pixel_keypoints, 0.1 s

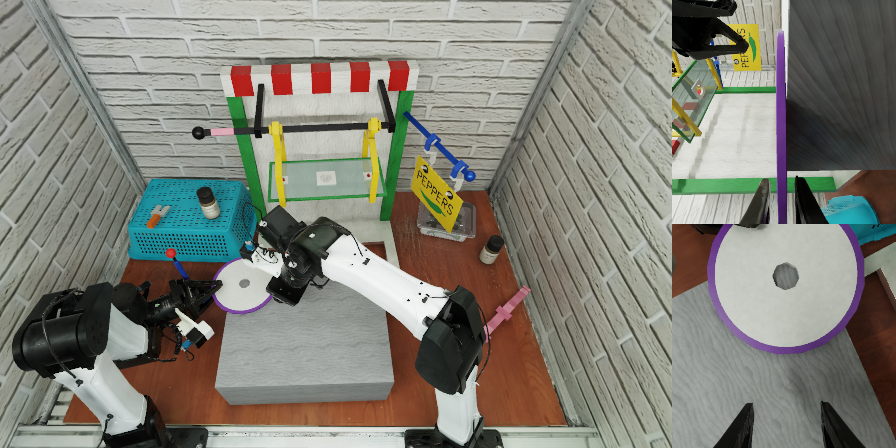R -110 137 789, -35 46 82, 39 -72 57, 46. L -272 146 854, 89 -35 30, -1 63 78, 16. Camera 903, 1 -62 -78

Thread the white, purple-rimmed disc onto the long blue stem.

R464565500440616498457575502 L329627501384600497381590503
